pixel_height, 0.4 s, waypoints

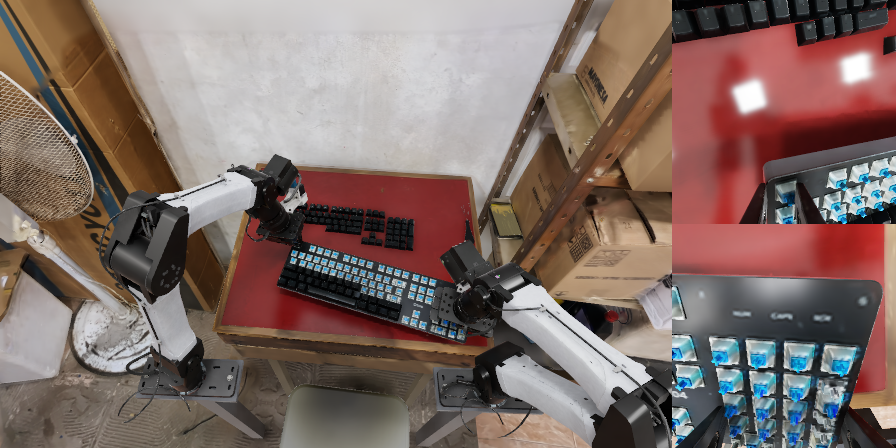R 238 817 318, -7 98 17, 95 11 -29, 77. L -111 809 510, 29 96 4, 90 -26 -34, 20. Camera 881, -1 82 57, 100 2 0

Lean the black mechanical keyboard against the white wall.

R456309091510500498460 L294231110510500498480
